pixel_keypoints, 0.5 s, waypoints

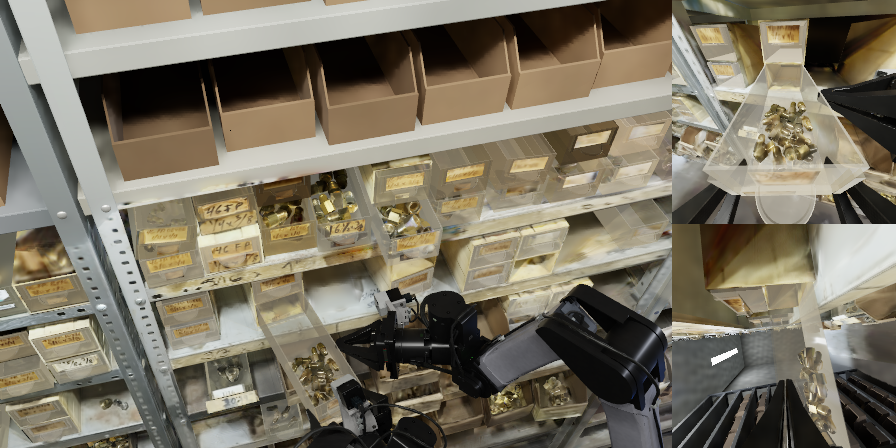R 13 198 1065, -98 1 21, 15 74 66, 3. L -2 288 1035, -46 -46 76, 88 -36 32, 83. Camera 979, 0 -67 -74

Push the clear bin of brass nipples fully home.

R576671476500661464501671463 L536848499527749499472788501
